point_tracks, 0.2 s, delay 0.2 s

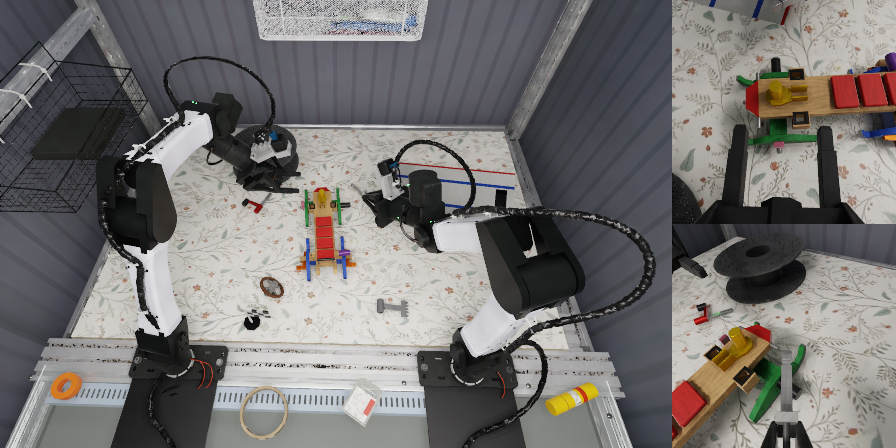R 78 -64 898, -65 -30 70, 74 -45 50, 10. L -143 -110 890, 68 42 60, -1 83 -56, 64. Camera 818, -1 -56 -83
0: (406.2, 211.3, 0.815)
1: (363.5, 200.4, 0.891)
2: (372.0, 195.4, 0.906)
10: (235.3, 152.5, 0.818)
11: (275.3, 192.4, 0.867)
12: (278.8, 166.2, 0.913)

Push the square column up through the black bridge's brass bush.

0: (393.3, 214.7, 0.811)
1: (344.0, 206.4, 0.860)
2: (347.7, 200.2, 0.869)
10: (245.3, 157.8, 0.806)
11: (287.3, 193.6, 0.846)
12: (293.0, 179.2, 0.867)
